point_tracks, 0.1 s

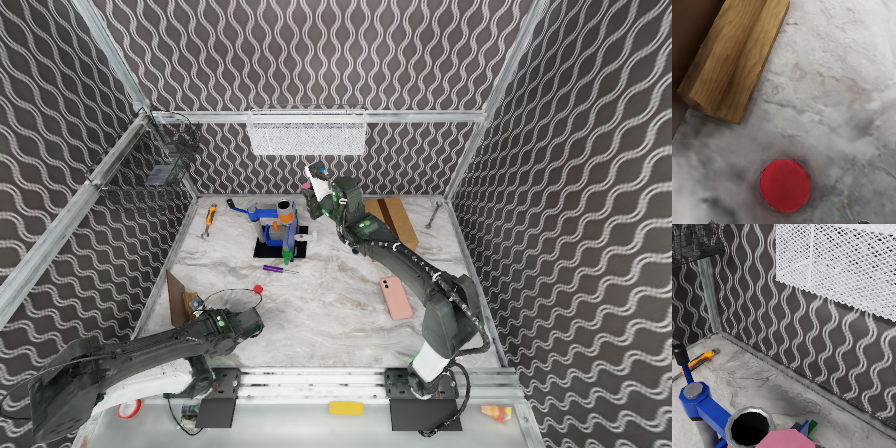R -81 -98 753, -64 -48 60, 76 -51 40, 22. L -365 298 806, -51 4 86, 70 -56 44, 55. Camera 883, 1 -62 -79
0: (334.5, 207.9, 0.680)
1: (301.5, 192.8, 0.744)
2: (313.5, 185.9, 0.761)
10: (221.0, 334.8, 0.702)
11: (226.5, 313.5, 0.822)
12: (204.4, 331.4, 0.789)

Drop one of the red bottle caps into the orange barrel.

0: (334.4, 208.0, 0.680)
1: (303.1, 191.8, 0.746)
2: (312.0, 186.8, 0.759)
10: (220.3, 334.9, 0.713)
11: (226.0, 313.9, 0.833)
12: (203.8, 331.6, 0.799)
